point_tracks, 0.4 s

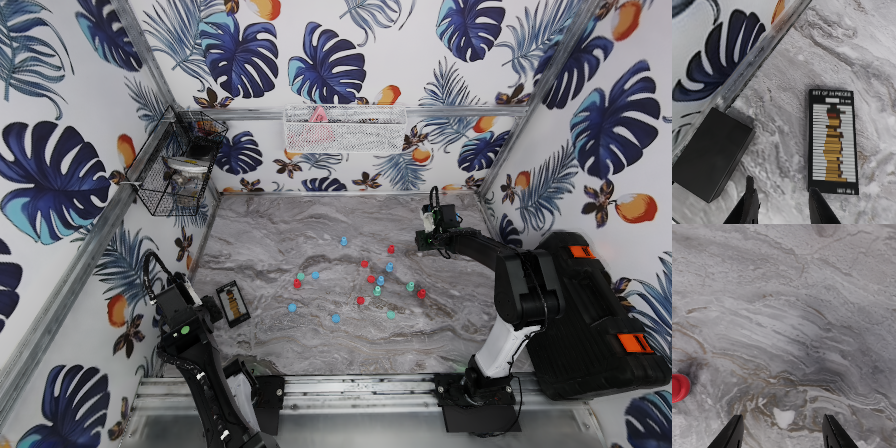R 309 56 985, -8 7 99, 99 -13 9, 47. L -364 231 749, -36 7 93, 82 -44 35, 33. Camera 884, -1 -63 -78
0: (438.8, 239.2, 0.866)
1: (414.5, 241.1, 0.982)
2: (432.6, 238.5, 0.988)
10: (195.5, 321.6, 0.638)
11: (210.1, 304.9, 0.759)
12: (190.5, 315.8, 0.740)

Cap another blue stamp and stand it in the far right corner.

0: (416.9, 255.0, 0.816)
1: (389.3, 255.8, 0.925)
2: (406.9, 249.2, 0.941)
10: (195.5, 321.7, 0.638)
11: (210.3, 304.9, 0.759)
12: (190.5, 315.9, 0.740)
